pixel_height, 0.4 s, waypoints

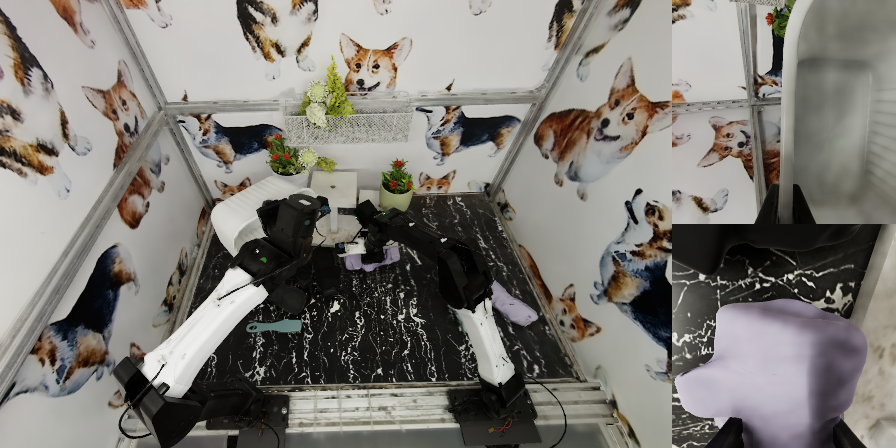R 83 839 565, -17 96 21, -10 -23 97, 48. L -163 490 468, -45 22 86, 12 97 -19, 6. Camera 885, -2 76 64, 100 2 0

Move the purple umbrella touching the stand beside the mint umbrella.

R417258095503521501493 L327229334504534498494
